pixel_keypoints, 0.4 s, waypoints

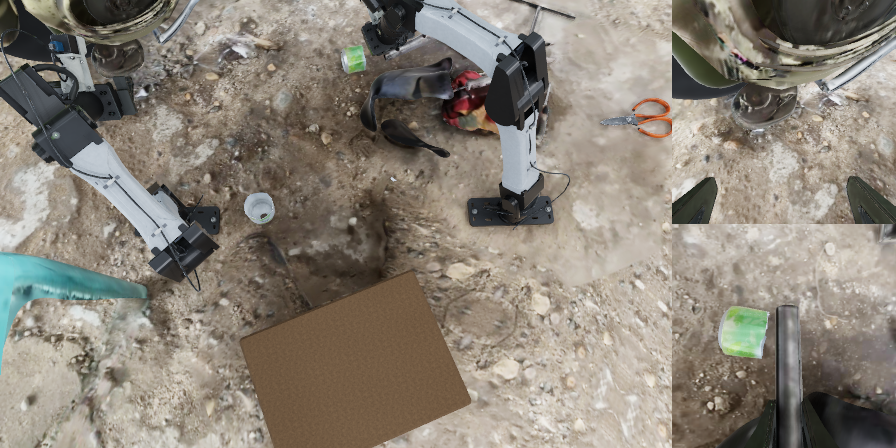R 106 -426 1034, -8 -14 99, 90 -43 1, 18. L -436 -263 832, -3 -64 77, 100 -7 -1, 92. Camera 1026, -1 -26 -96

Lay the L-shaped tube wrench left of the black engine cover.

R527272361517285377525277376 L267286512331277515296272536
